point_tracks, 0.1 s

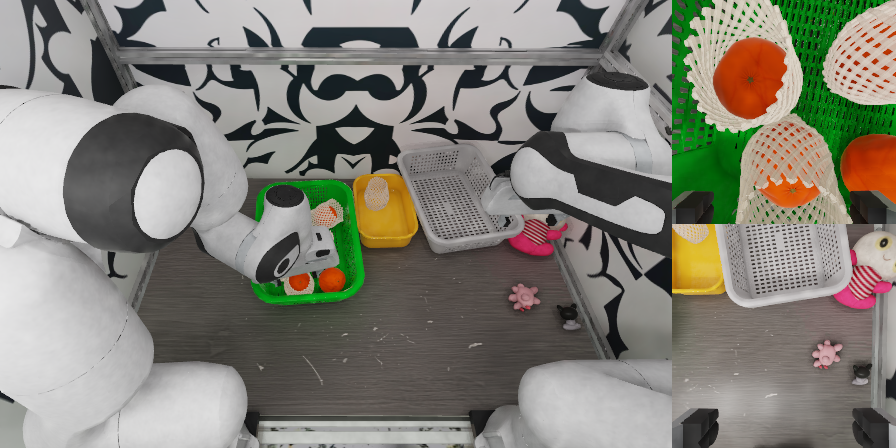R 363 -7 689, 1 63 78, 100 -2 1, 78. L -94 128 874, -1 64 77, 97 -19 17, 77. Camera 858, 1 -62 -79
0: (558.1, 173.4, 0.596)
1: (502.7, 220.9, 0.689)
2: (554.5, 219.9, 0.690)
10: (292.6, 248.1, 0.781)
11: (316.6, 273.1, 0.883)
12: (276.5, 282.0, 0.866)

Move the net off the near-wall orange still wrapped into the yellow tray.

10: (294.6, 251.3, 0.790)
11: (318.5, 274.6, 0.892)
12: (278.7, 283.9, 0.876)
